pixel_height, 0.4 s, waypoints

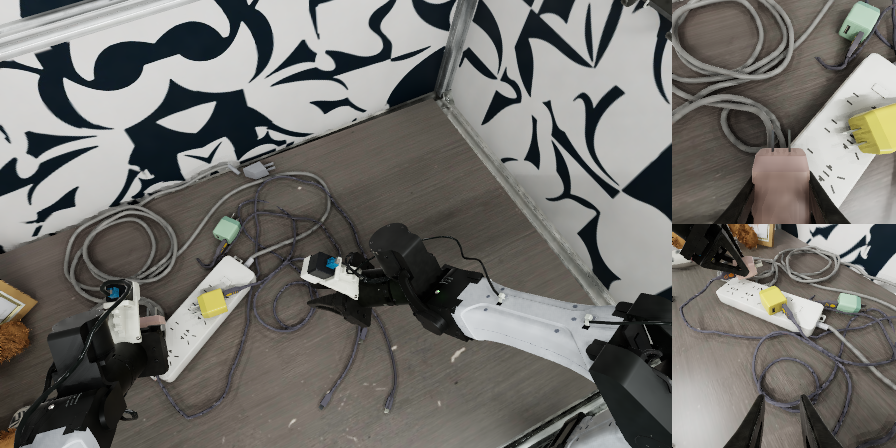R -40 677 234, -85 52 9, 12 2 99, 29. L -315 706 178, -7 79 61, 99 -1 12, 37. Camera 776, -1 88 47, 100 1 0

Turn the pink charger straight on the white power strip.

R316294100500500500501 L152336079501549499463
